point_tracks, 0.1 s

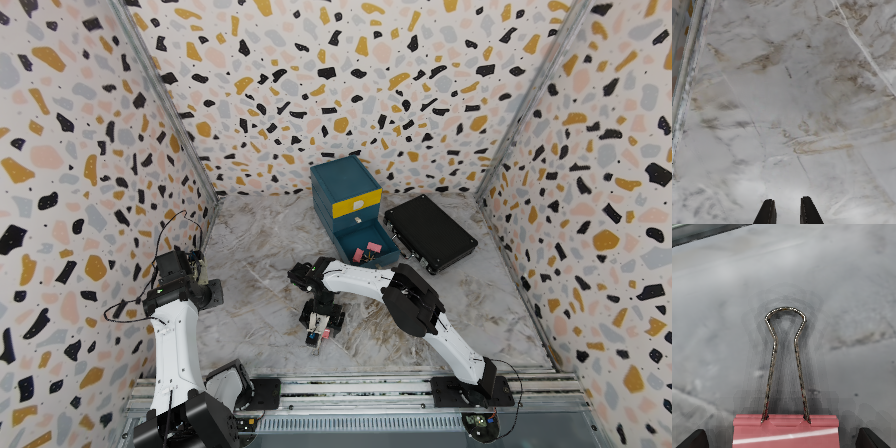R -43 323 845, -7 87 48, -97 -17 18, 74. L -346 197 765, -12 23 97, 96 -21 17, 11. Camera 877, -1 -64 -77
0: (323.7, 301.1, 0.787)
1: (336.8, 334.2, 0.836)
2: (307.1, 326.6, 0.853)
10: (193.9, 296.7, 0.649)
11: (216.1, 294.3, 0.768)
12: (204.3, 297.2, 0.762)

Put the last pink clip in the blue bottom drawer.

0: (324.0, 301.7, 0.785)
1: (336.2, 334.7, 0.835)
2: (306.6, 326.6, 0.852)
10: (194.0, 296.7, 0.649)
11: (216.0, 294.3, 0.768)
12: (204.5, 297.1, 0.762)
